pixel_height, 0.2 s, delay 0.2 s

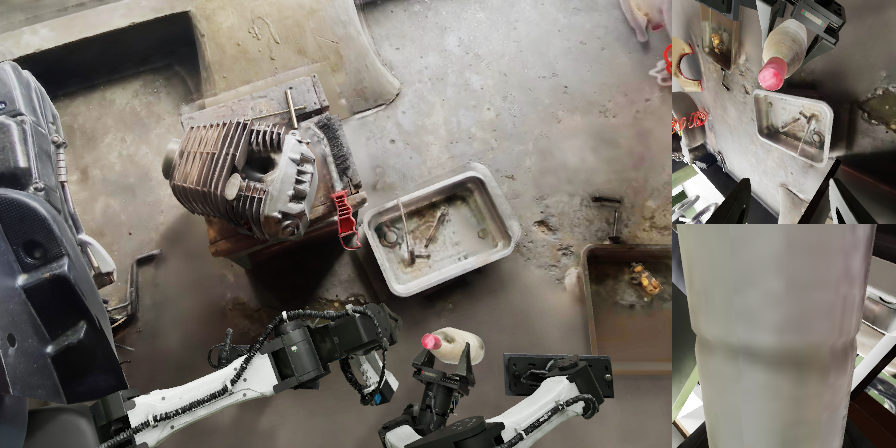R 227 1030 -28, 32 16 93, -81 55 18, 68. L 74 866 7, 58 80 15, -75 60 -28, 54. Camera 1228, -1 98 22, 100 1 0

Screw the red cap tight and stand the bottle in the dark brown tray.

R470318189500553515460 L366323365499496501501
